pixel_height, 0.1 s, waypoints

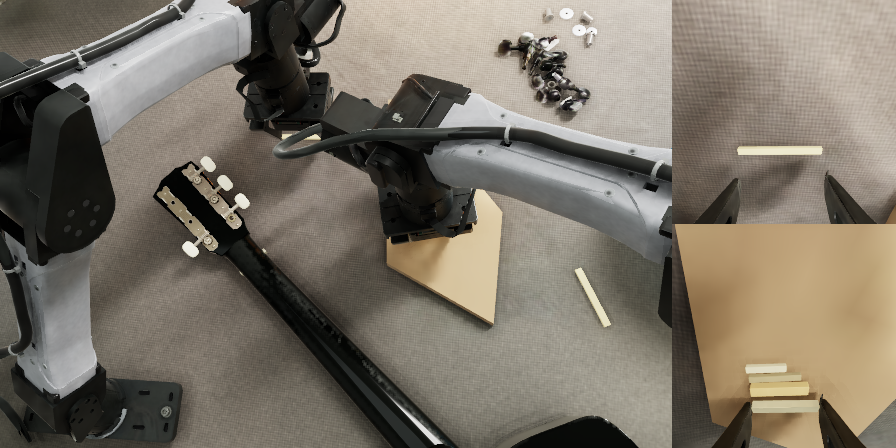R 7 672 223, 5 100 -4, 99 -4 11, 44. L -157 671 372, -1 100 -1, 100 0 -10, 56. Camera 706, -15 93 33, 99 16 0

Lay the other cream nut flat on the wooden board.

R429230034500500501493 L301131036500500500501
